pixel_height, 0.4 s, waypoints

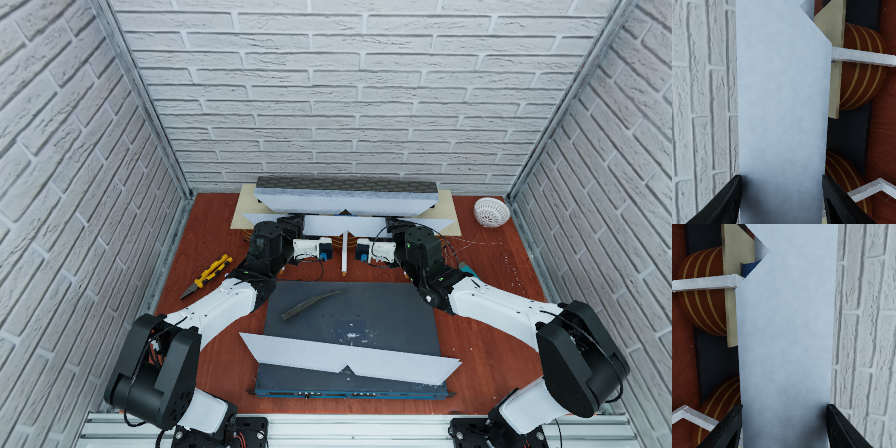R 143 684 537, -27 33 91, 1 -94 34, 59. L -81 685 544, 35 32 88, 0 94 -34, 59. Camera 890, 1 78 63, 100 -1 0

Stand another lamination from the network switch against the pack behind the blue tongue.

R385198207515499500483 L303196205515500502484
